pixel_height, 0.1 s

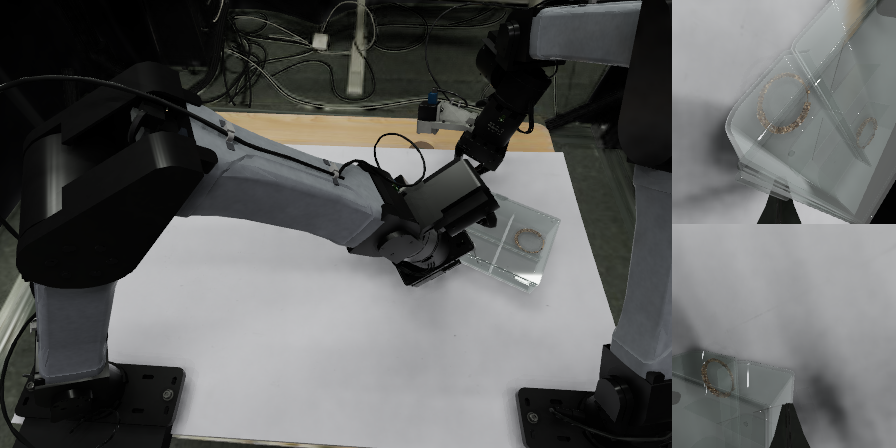R 192 542 430, -35 91 -23, 42 38 83, 0. L 151 548 289, 46 84 27, 80 -53 28, 0. Camera 579, -2 84 54, 100 2 0

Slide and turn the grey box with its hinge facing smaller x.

R455174037494505496500 L458243034503480501500
